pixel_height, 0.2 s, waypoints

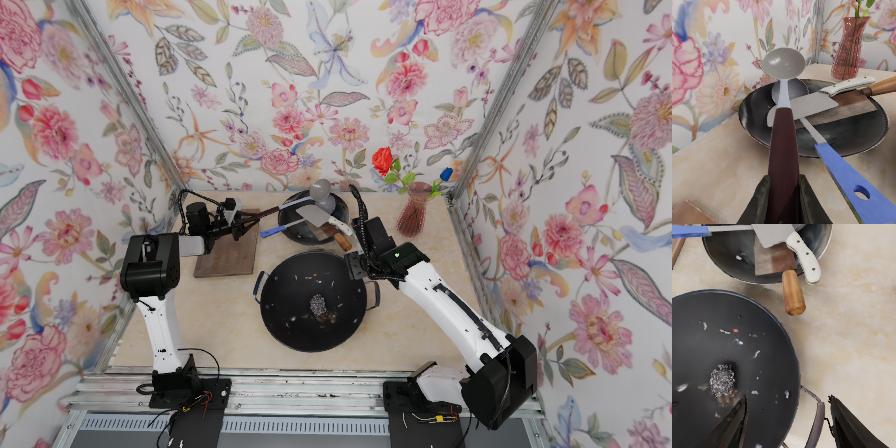R 74 671 420, -20 82 54, 94 1 34, 64. L -278 756 646, 85 14 50, 50 2 -86, 21. Camera 875, 1 77 64, 100 -1 0

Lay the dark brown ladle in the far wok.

R361262203500500499501 L255220112497502498480
